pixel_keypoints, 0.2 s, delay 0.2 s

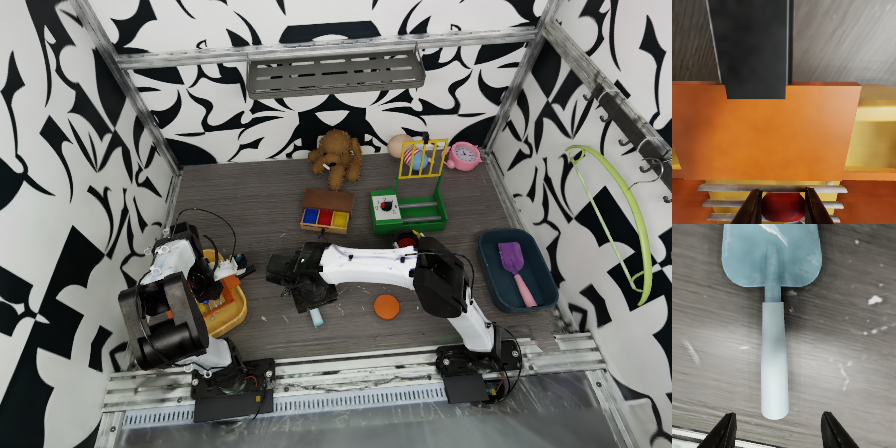R -55 200 899, -2 48 88, 94 -28 18, 49. L -332 185 943, 2 55 83, 54 69 -47, 23. Camera 940, -2 -56 -83

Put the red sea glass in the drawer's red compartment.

R471593498460624497489609498 L363574500380611501376596497
